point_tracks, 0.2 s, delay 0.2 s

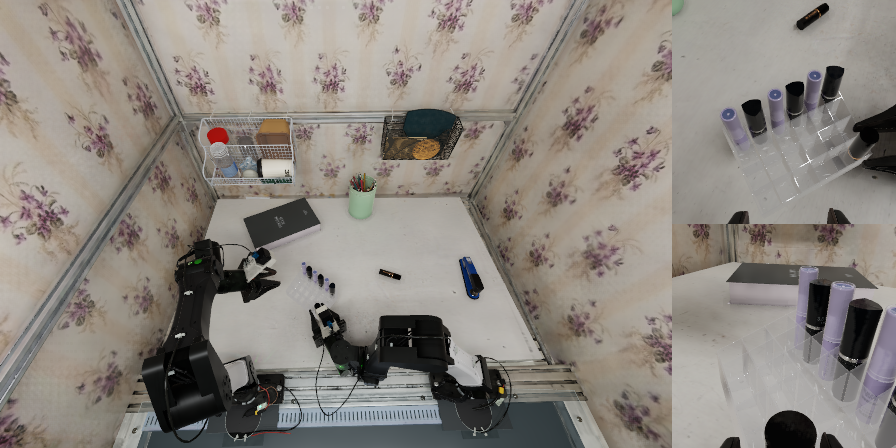R -56 267 838, -49 -63 61, 87 -39 29, 40. L -177 154 773, 75 8 66, 43 70 -58, 35. Camera 879, 1 -64 -77
0: (336.9, 346.1, 0.766)
1: (309.1, 315.6, 0.830)
2: (326.4, 306.2, 0.847)
10: (230.7, 280.9, 0.694)
11: (276.2, 286.6, 0.757)
12: (270.5, 270.8, 0.788)

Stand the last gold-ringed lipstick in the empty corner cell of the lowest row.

0: (336.6, 344.8, 0.756)
1: (308.2, 313.4, 0.816)
2: (326.0, 304.2, 0.835)
10: (230.7, 280.9, 0.694)
11: (276.2, 286.7, 0.757)
12: (270.4, 270.8, 0.788)
